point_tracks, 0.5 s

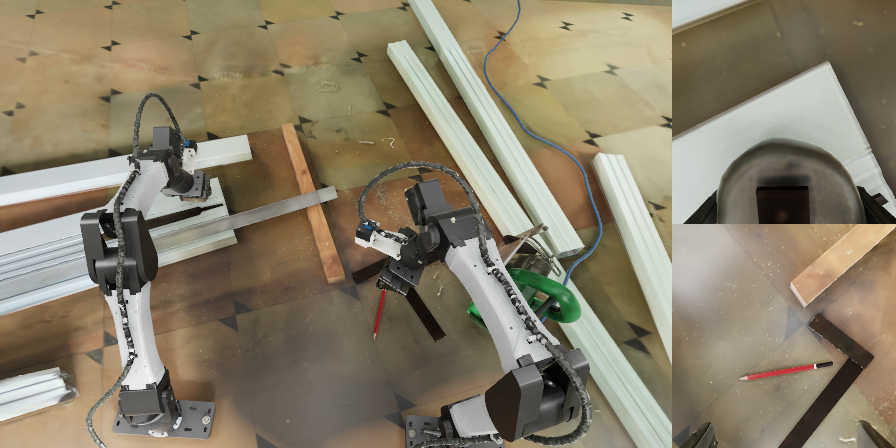R 105 90 824, -40 36 84, 40 -76 51, 80. L -377 -89 1094, 5 16 99, 100 6 -6, 68. Camera 949, 2 -55 -83
0: (421.9, 250.5, 0.723)
1: (379.0, 288.9, 0.799)
2: (395.6, 249.0, 0.850)
10: (176.9, 179.0, 0.976)
11: (212.2, 191.9, 1.092)
12: (180.3, 190.1, 1.097)

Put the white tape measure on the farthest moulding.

0: (421.9, 250.6, 0.723)
1: (379.0, 289.2, 0.799)
2: (395.6, 249.0, 0.850)
10: (172.7, 175.3, 0.978)
11: (198.8, 185.0, 1.098)
12: (181.4, 185.1, 1.097)
